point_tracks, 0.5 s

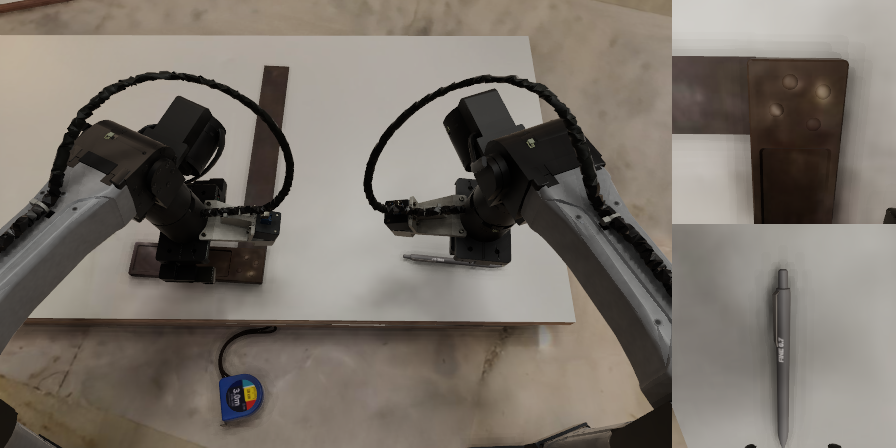R 168 24 688, -4 34 94, 9 -94 34, 32. L -170 30 712, 14 38 91, -5 92 -38, 93. Camera 792, -1 -38 -92
0: (492.4, 209.2, 0.575)
1: (463.1, 260.7, 0.680)
2: (463.4, 223.7, 0.697)
10: (175.6, 210.6, 0.602)
11: (206.4, 285.9, 0.691)
12: (217.7, 208.6, 0.733)

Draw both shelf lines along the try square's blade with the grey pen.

0: (472.4, 203.1, 0.565)
1: (475.5, 259.1, 0.663)
2: (476.4, 219.2, 0.681)
10: (135.8, 215.8, 0.605)
11: (195.4, 291.4, 0.680)
12: (209.7, 213.0, 0.725)
